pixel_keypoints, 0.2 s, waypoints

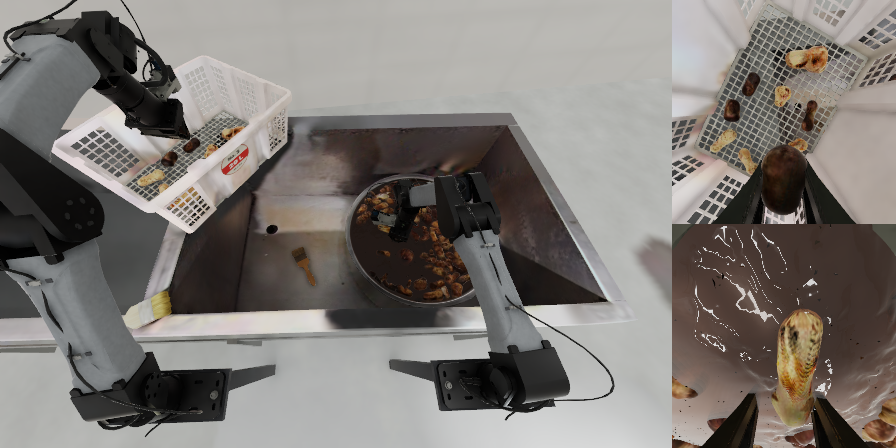R 232 42 933, 0 50 87, 39 -80 46, 51. L -369 -211 581, 0 14 99, 100 5 -1, 32. Camera 564, 1 -47 -88

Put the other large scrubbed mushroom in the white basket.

R569491504558524508562505501 L304319500354367500336366500
